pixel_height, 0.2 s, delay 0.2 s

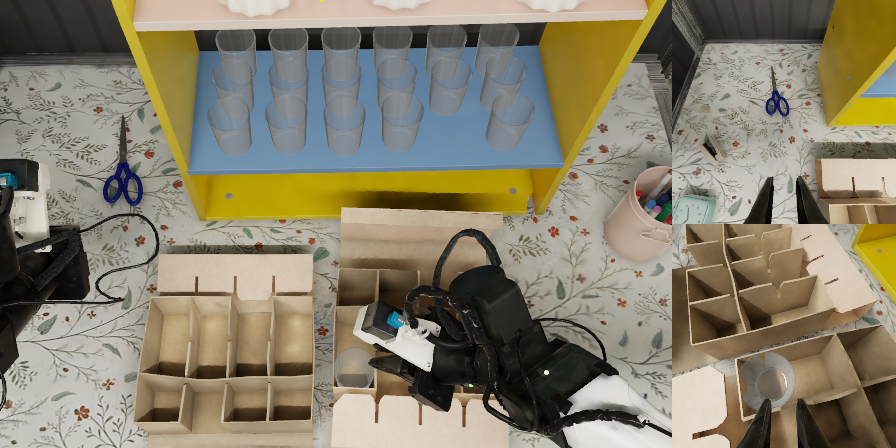R 55 769 218, -73 65 22, 29 0 96, 18. L -307 665 328, 0 63 78, 100 0 0, 15. Camera 869, 0 89 46, 100 0 0

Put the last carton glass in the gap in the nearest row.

R362347086501502501496 L065235204500500500499
